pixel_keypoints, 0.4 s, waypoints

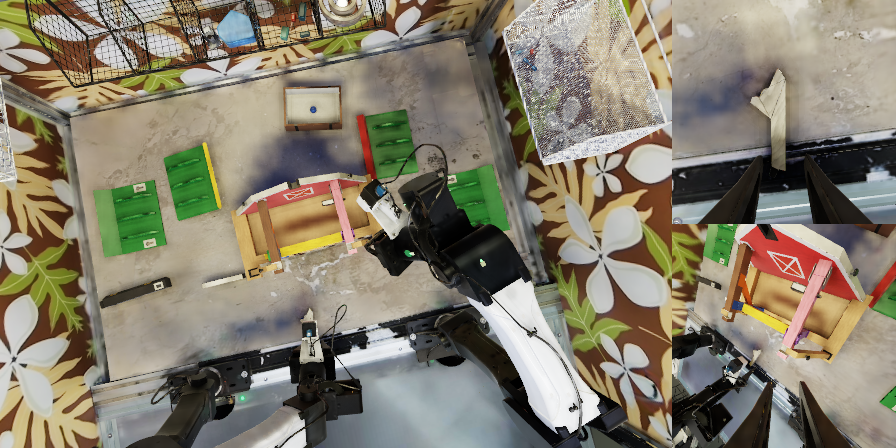R 72 35 614, -50 5 87, 70 -56 44, 26. L -57 304 824, -5 -27 96, 100 -6 3, 43. Camera 867, 0 -8 -100

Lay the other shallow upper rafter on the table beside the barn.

R585528501532538503545519499 L475730507490677507462680505
